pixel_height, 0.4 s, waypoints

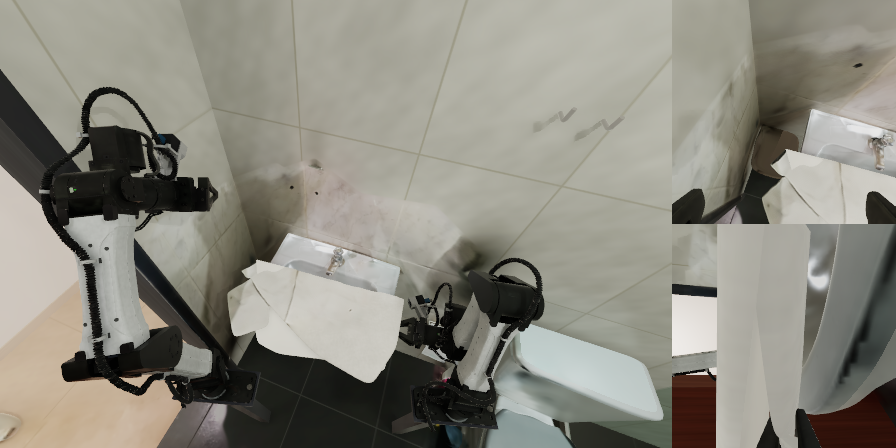R 185 827 293, -96 12 25, 14 99 6, 9. L -308 439 448, 12 69 71, 99 -9 -8, 94. Camera 850, 2 77 64, 100 -2 0

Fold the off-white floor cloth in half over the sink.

R392329014493503498491 L194194411
